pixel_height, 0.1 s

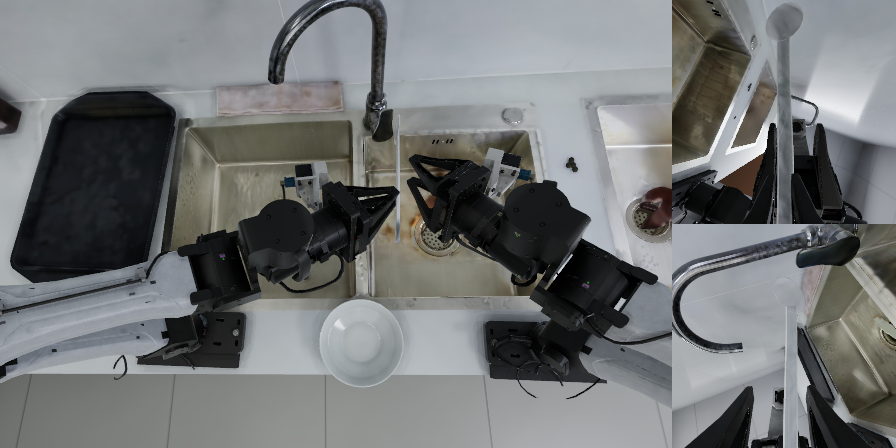R 82 493 221, -63 28 72, 1 93 -36, 42. L 42 489 184, 82 26 52, 7 -93 36, 14. Camera 710, -6 96 29, 100 6 0

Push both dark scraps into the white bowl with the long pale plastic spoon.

R417173216500500500499 L392191238501497495486
